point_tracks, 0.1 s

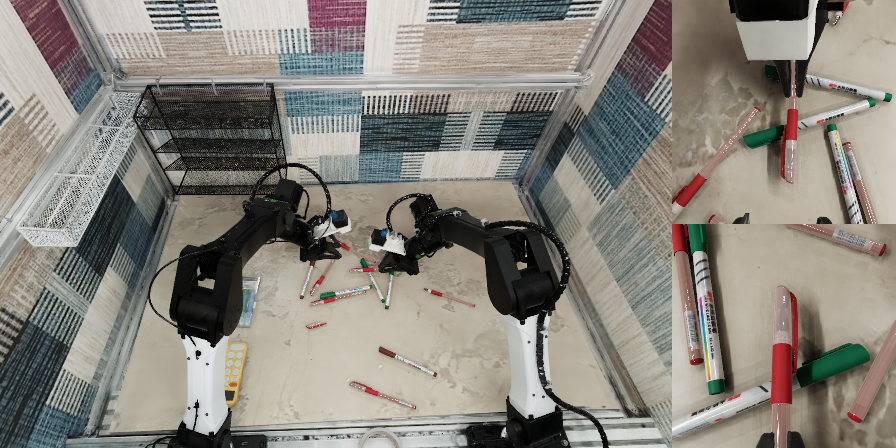R 128 116 989, -68 51 54, 2 -72 70, 8. L -2 65 930, 75 38 54, 5 78 -62, 31. Camera 880, -1 -63 -78
0: (419.6, 246.1, 0.925)
1: (384.2, 271.6, 0.979)
2: (383.4, 263.3, 0.999)
10: (296.9, 232.1, 0.865)
11: (335.9, 258.4, 0.914)
12: (334.9, 241.6, 0.946)

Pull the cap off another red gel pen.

0: (420.9, 240.9, 0.904)
1: (382.6, 264.2, 0.959)
2: (381.9, 257.9, 0.973)
10: (298.6, 233.6, 0.865)
11: (337.3, 260.9, 0.911)
12: (336.6, 244.1, 0.944)
